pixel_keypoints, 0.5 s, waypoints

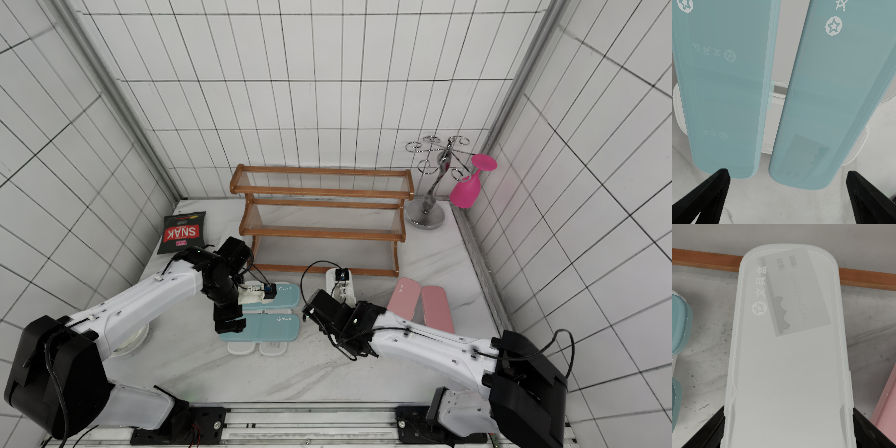R 15 226 718, -5 7 100, 100 -4 6, 72. L -261 235 729, 1 64 77, 24 75 -62, 91. Camera 791, 0 -65 -76

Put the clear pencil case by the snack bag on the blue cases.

R434647490435625496455625488 L359567545390617561368576532
